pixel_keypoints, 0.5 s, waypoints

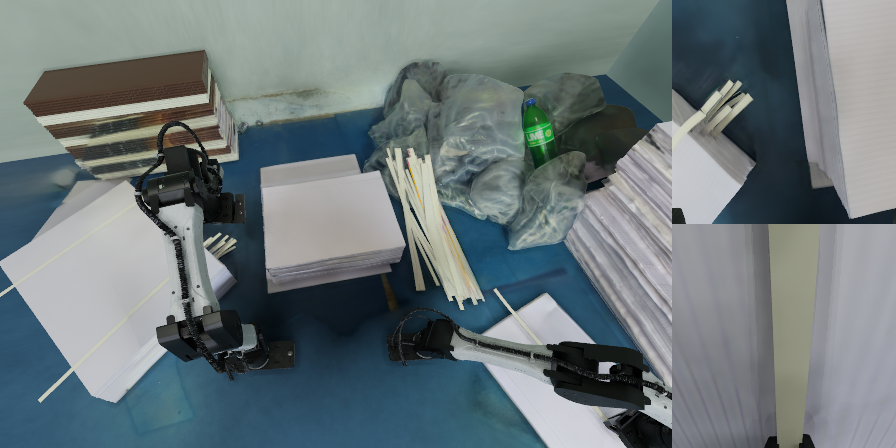R 656 476 742, -6 40 91, -87 42 -24, 9. L -278 -24 770, 1 12 99, 100 -6 0, 94. Camera 934, -3 -55 -83

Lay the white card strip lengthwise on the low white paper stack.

R822816508774797505768804507 L367473500
